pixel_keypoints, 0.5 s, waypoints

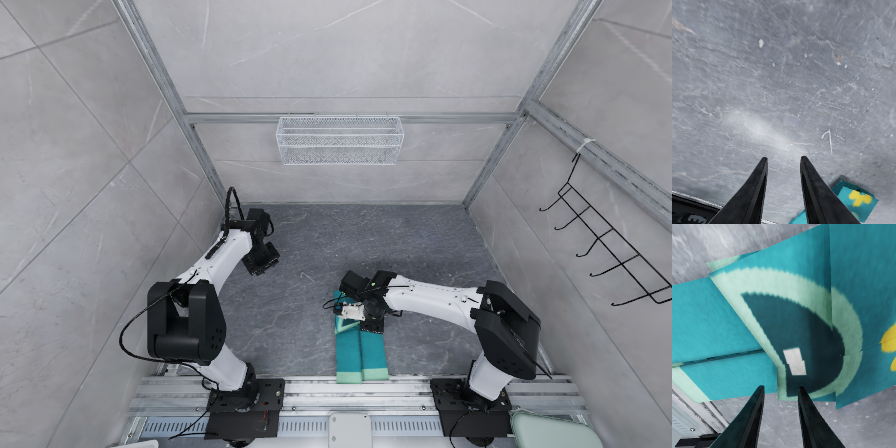R 107 311 724, 1 65 76, 18 -75 64, 33. L -229 148 773, -1 53 85, 79 -52 33, 33. Camera 799, 0 -64 -77

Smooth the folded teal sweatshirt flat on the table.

R537628510532664506535634513 L422543500440558502424573497
